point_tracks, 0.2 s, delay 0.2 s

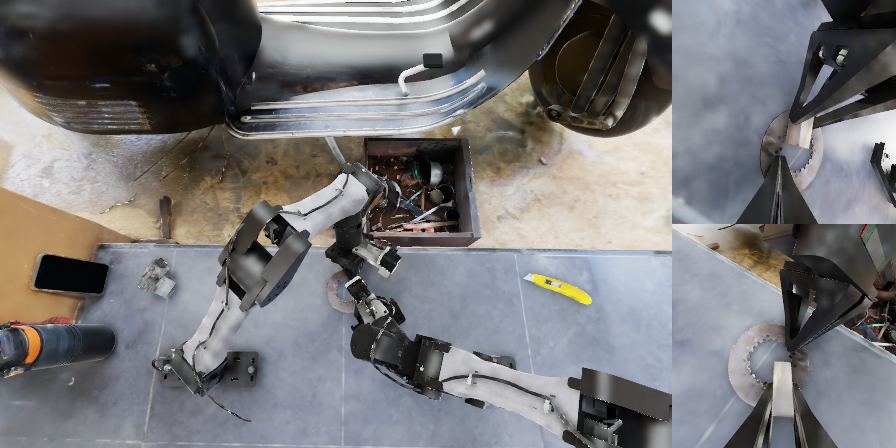R 58 168 736, -35 -38 86, 83 -55 9, 18. L 38 117 758, 10 86 51, -56 47 -68, 0. Camera 775, -1 -30 -95
0: (388.5, 336.2, 0.633)
1: (355.1, 305.0, 0.734)
2: (369.3, 295.0, 0.738)
10: (348.2, 230.8, 0.697)
11: (350.4, 277.9, 0.751)
12: (355.1, 272.9, 0.765)

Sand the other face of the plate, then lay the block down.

0: (392.5, 335.9, 0.635)
1: (363.1, 302.3, 0.738)
2: (372.6, 295.9, 0.740)
10: (348.2, 231.2, 0.710)
11: (349.3, 276.3, 0.768)
12: (353.9, 271.2, 0.781)
